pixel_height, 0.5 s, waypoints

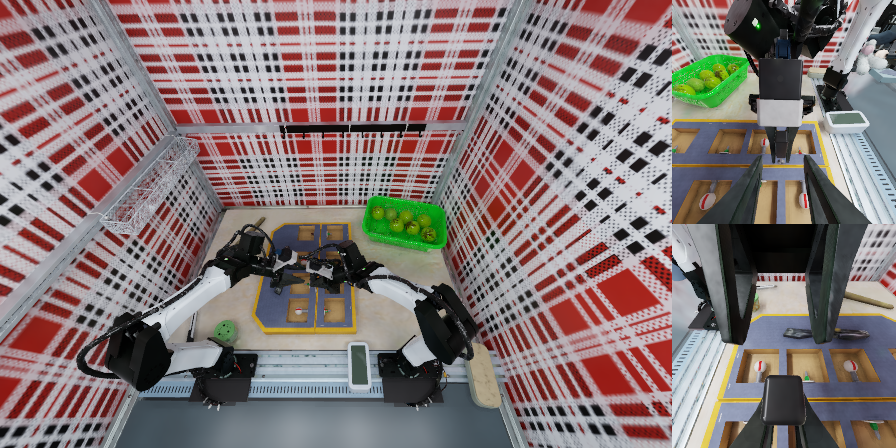R -90 732 353, -87 48 0, 1 0 100, 15. L -125 669 352, 92 39 -1, 0 -1 -100, 42. Camera 892, -1 76 65, 100 1 0

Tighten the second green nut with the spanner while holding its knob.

R313282160500500499485 L309273209501497499501
